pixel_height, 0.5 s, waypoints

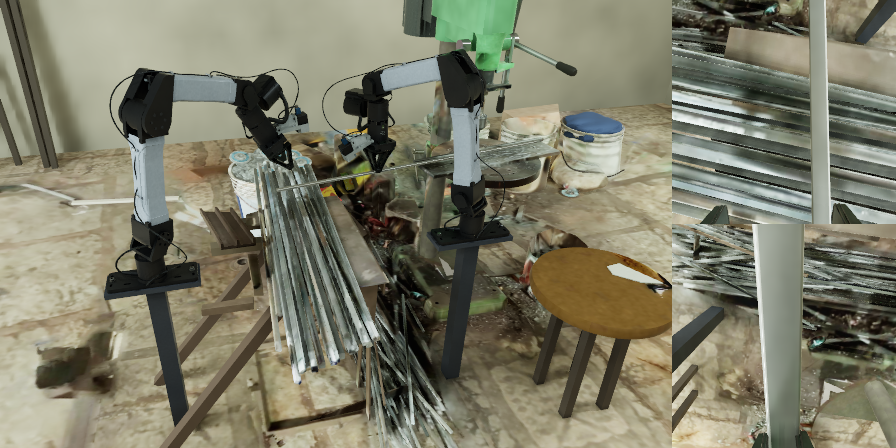R 118 635 1406, 2 100 -6, -42 6 91, 13. L -131 578 1321, 47 86 22, 42 0 -91, 51. Camera 686, 0 50 86, 100 0 0

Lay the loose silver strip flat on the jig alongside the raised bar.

R377163063506502502487 L287162107499502499499
